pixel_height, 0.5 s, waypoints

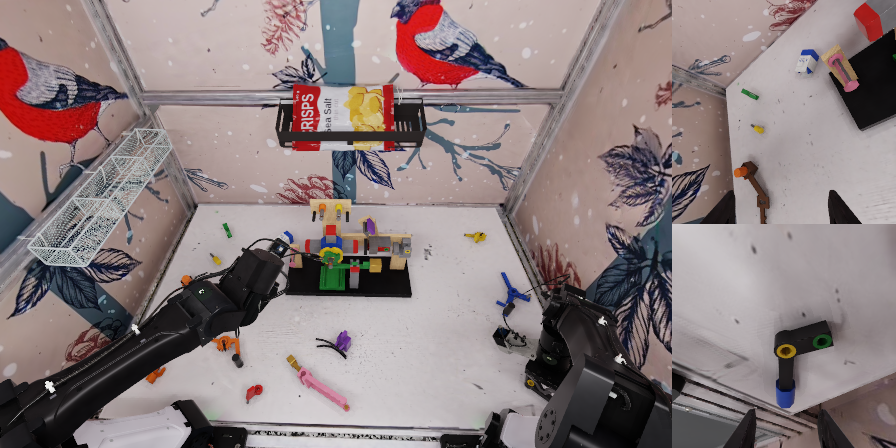R 442 744 236, 22 96 -18, 72 -3 70, 38. L -200 588 420, -17 57 80, 75 60 -27, 57. Camera 802, -1 72 70, 100 2 0

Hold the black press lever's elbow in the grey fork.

R547383058499500500499 L208290212472460429501
